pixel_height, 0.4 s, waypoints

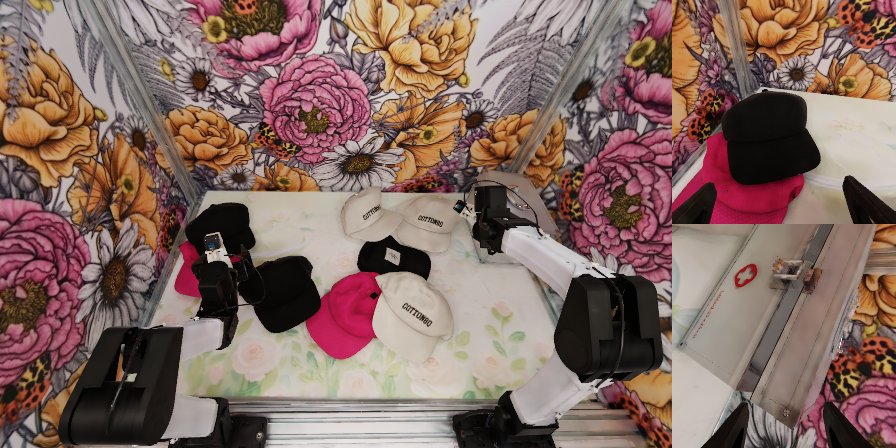R 452 617 512, 62 57 54, 42 -82 39, 54. L -295 648 445, -30 22 93, 95 2 30, 93. Camera 795, 0 76 64, 100 0 0

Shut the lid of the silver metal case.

R501205205500499501501 L224253147
